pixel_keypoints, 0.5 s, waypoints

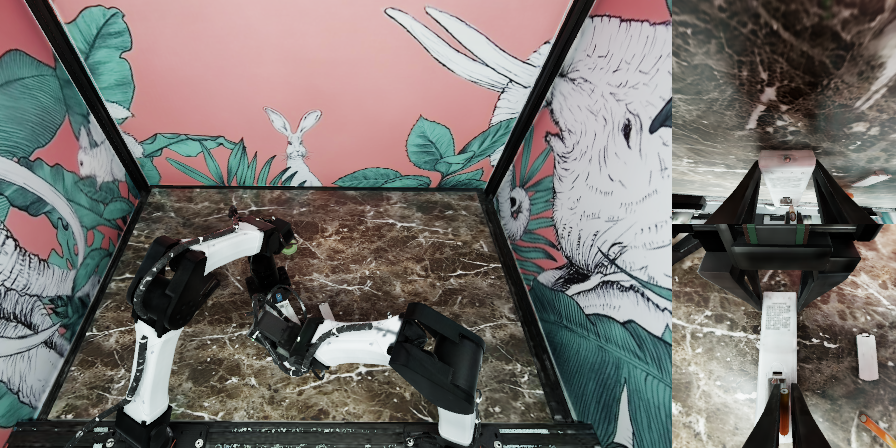R -112 263 861, -24 13 96, 92 -29 27, 9. L -161 207 944, 8 80 60, 93 -28 25, 48. Camera 882, 1 -63 -77

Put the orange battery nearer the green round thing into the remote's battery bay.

R457675498445660499455656497 L429570501449613501428624505
